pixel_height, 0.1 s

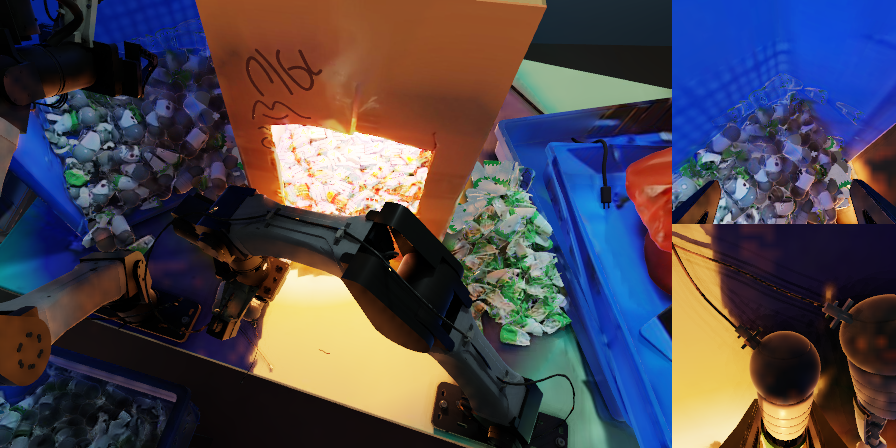R -129 711 270, 1 100 0, -91 1 42, 31. L -308 420 517, 22 51 83, 96 2 -27, 92. Camera 1107, 0 87 49, 100 0 0

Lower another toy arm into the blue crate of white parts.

R259289409500500501484 L122055687500500500500
